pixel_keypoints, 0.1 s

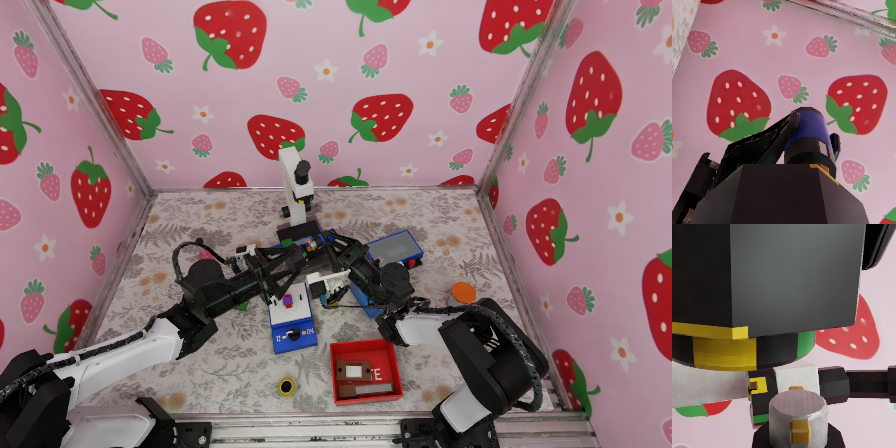R -19 33 792, -69 -66 28, 14 -50 -85, 26. L -94 81 763, 82 -41 41, -13 -82 -56, 56. Camera 884, -1 -64 -77

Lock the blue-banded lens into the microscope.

R534576506494523493496517521 L405595497455546509459564479
